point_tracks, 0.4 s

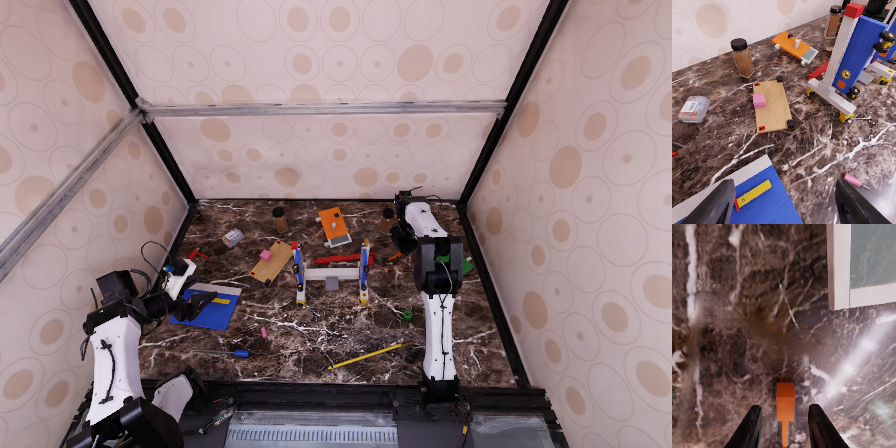R 240 94 1032, 9 61 79, 42 70 -58, 32. L -351 168 761, 56 -20 80, 77 48 -42, 73. Camera 885, -1 -64 -77
0: (406.3, 230.5, 0.938)
1: (398.7, 244.8, 1.048)
2: (406.8, 255.7, 1.017)
10: (155.3, 306.7, 0.665)
11: (213.9, 297.7, 0.742)
12: (193.9, 277.5, 0.781)

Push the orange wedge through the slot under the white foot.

0: (406.3, 232.4, 0.947)
1: (398.9, 246.4, 1.056)
2: (406.9, 257.0, 1.027)
10: (155.3, 306.8, 0.665)
11: (213.9, 297.7, 0.742)
12: (193.8, 277.5, 0.781)
